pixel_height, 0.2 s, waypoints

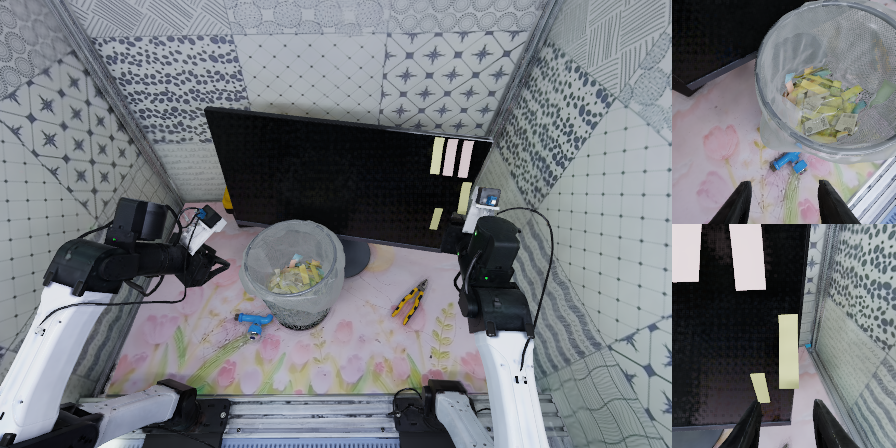R 269 495 416, 20 27 94, 98 1 -21, 36. L -269 549 352, 41 77 48, 75 1 -66, 45. Camera 888, -1 77 63, 100 2 0

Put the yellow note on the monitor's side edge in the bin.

R466218397500500499499 L209261342504512494501
